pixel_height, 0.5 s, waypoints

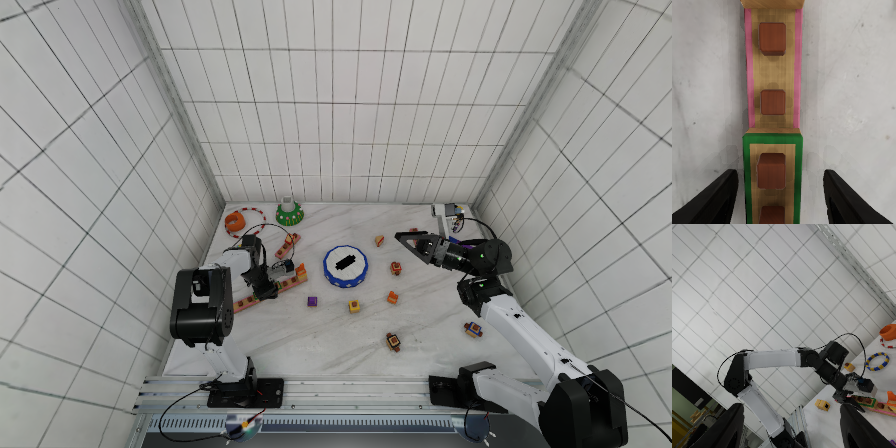R 159 508 389, -94 -19 28, 6 72 69, 62. L -219 862 436, 22 97 10, 46 -1 -89, 54. Camera 893, 0 76 65, 100 0 0

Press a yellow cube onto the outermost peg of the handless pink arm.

R431210448499539508501 L277280097499505502501
